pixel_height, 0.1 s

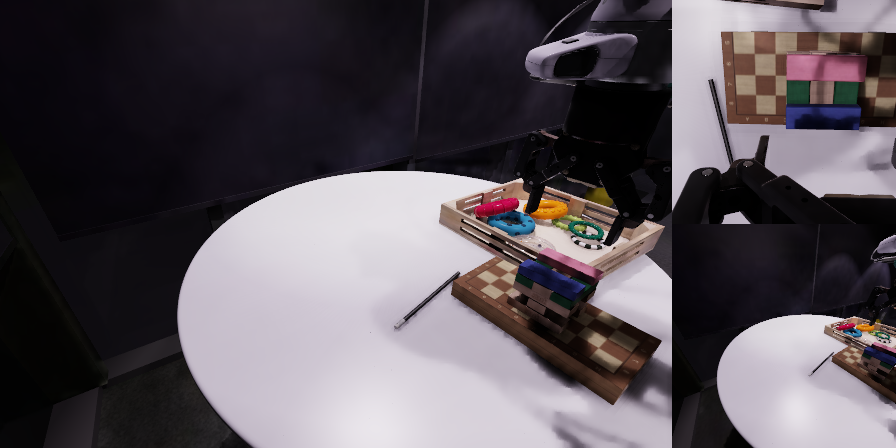R 277 213 346, 0 100 3, 54 3 -84, 88. Camera 387, -2 49 87, 100 4 0

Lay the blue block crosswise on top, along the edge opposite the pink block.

R568228176496499499499
